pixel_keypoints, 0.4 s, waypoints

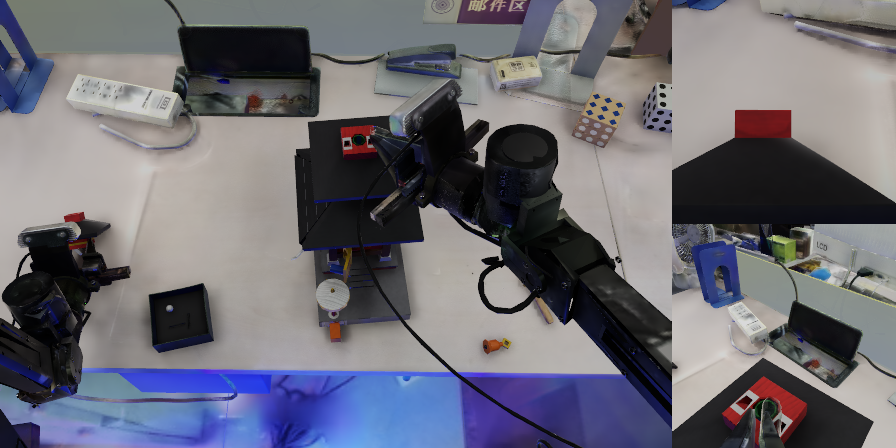R 49 -92 688, -69 -48 54, 71 -61 35, 3. L -389 33 943, -15 -64 76, 99 -14 7, 32. Camera 862, -1 -48 -88

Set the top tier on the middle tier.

R634448469539390480550380483 L231619500260530499231535500
